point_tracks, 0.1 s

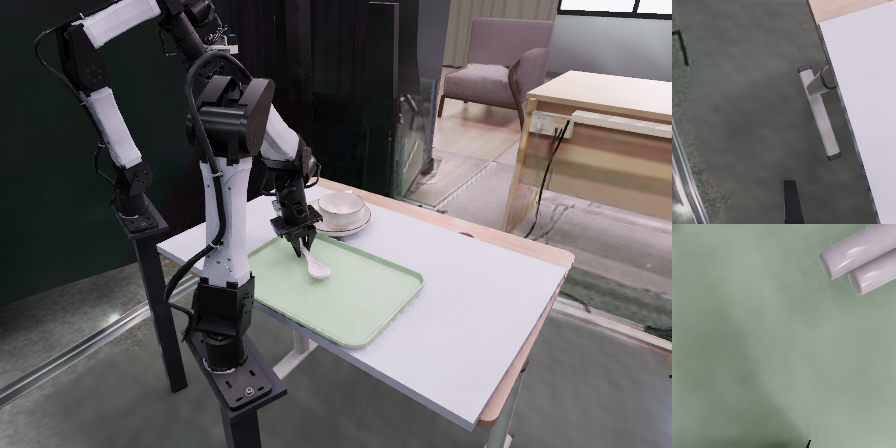R -77 60 1039, 11 81 58, 87 -36 34, 16. L -325 -373 1231, 37 67 65, 57 39 -73, 92. Camera 578, 0 -87 -49
0: (293.4, 206.5, 0.970)
1: (295.1, 253.4, 1.033)
2: (309.1, 247.4, 1.045)
10: (189.3, 44.1, 1.154)
11: (223.1, 88.9, 1.191)
12: (207.4, 81.9, 1.272)

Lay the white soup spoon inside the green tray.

0: (293.4, 206.5, 0.970)
1: (288.9, 256.0, 1.028)
2: (315.1, 244.9, 1.050)
10: (189.3, 44.1, 1.154)
11: (223.1, 88.9, 1.191)
12: (207.4, 81.8, 1.272)
